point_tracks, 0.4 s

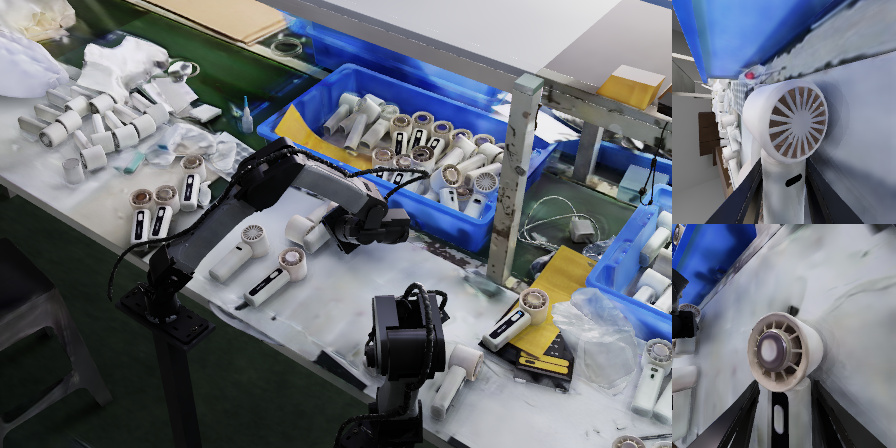R 131 234 1728, 21 3 98, 57 81 -15, 57. L -10 5 1986, -38 -5 92, 51 82 26, 40. Camera 1313, 0 -77 -64
0: (393.5, 348.9, 1.611)
1: (391.0, 326.1, 1.733)
2: (413.6, 358.2, 1.722)
10: (352.3, 229.3, 1.875)
11: (338.2, 236.9, 1.994)
12: (324.7, 215.4, 1.979)

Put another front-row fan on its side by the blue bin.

0: (393.5, 349.5, 1.610)
1: (395.3, 333.6, 1.731)
2: (409.2, 353.3, 1.724)
10: (352.2, 229.3, 1.875)
11: (339.4, 239.2, 1.995)
12: (323.1, 213.1, 1.977)
